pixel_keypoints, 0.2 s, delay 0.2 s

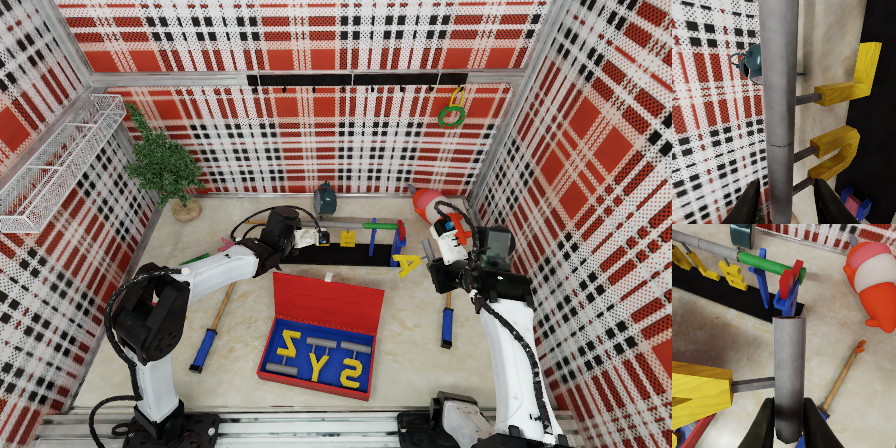R 232 97 768, -25 -4 97, 94 -26 23, 19. L -123 9 949, 11 -30 95, -3 95 30, 40. Camera 882, 0 -65 -76

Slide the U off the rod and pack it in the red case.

R631577500593564501605559499 L448522511459517511459484508
